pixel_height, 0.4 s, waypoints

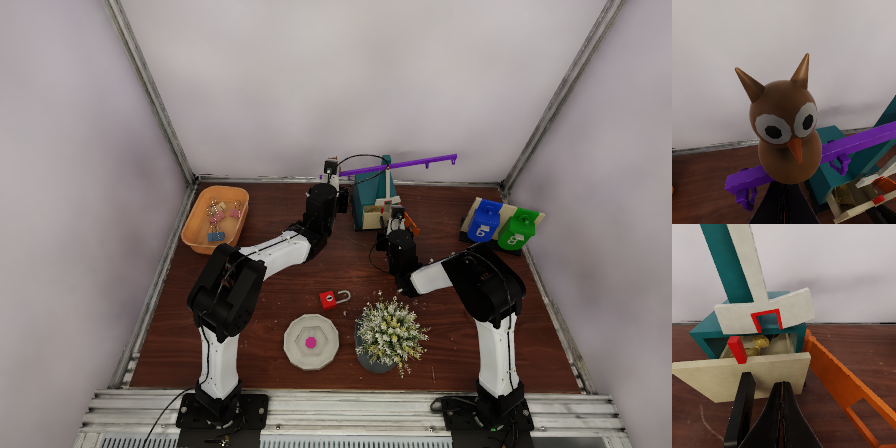R 181 811 642, 0 25 97, 100 0 0, 0. L 6 663 670, 16 14 98, 99 2 -16, 0. Camera 894, 2 79 62, 100 -2 0

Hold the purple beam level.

R391221090501500501500 L334176253504501497500
